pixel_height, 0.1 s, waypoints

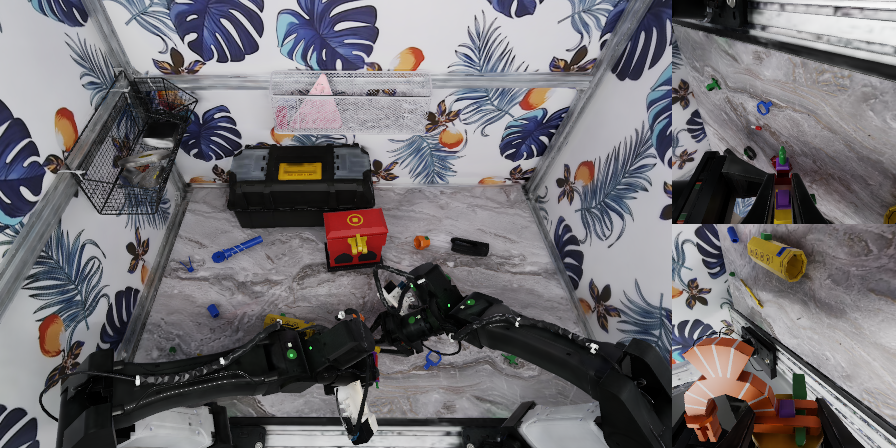R 71 758 290, -79 61 -10, 61 79 -2, 41. L 64 741 226, 58 80 16, -80 60 -9, 13. Camera 900, 0 78 63, 100 0 0

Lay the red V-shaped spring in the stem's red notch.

R371343145499499501459 L369373163504496500487
